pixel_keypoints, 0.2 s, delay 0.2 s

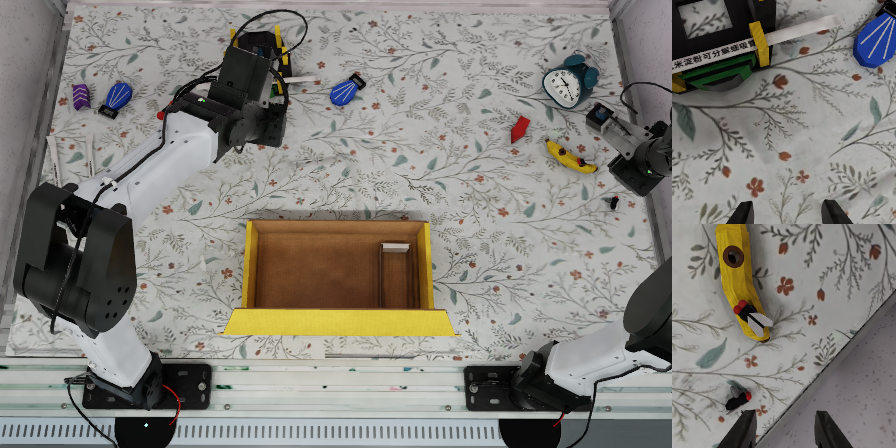R 490 -102 854, 15 -5 99, 66 -73 -14, 37. L -117 -178 876, 18 -21 96, 97 21 -13, 36. Camera 867, 1 -31 -95

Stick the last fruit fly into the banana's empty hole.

R825395496788452485800411500 L408348500
